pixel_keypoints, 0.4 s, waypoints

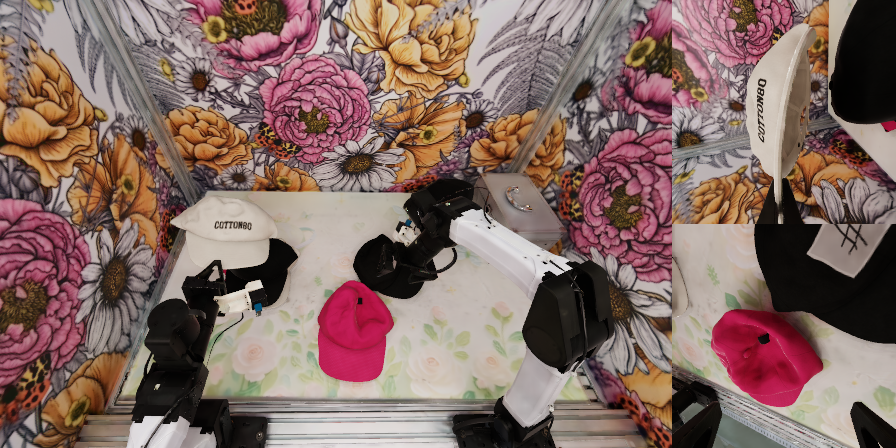R 151 131 744, -41 63 66, 91 25 33, 93. L -253 89 623, -3 -69 73, -13 72 68, 3. Camera 795, 0 -64 -76

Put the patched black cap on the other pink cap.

R619530569567562512593574559 L364640500382567497381559503
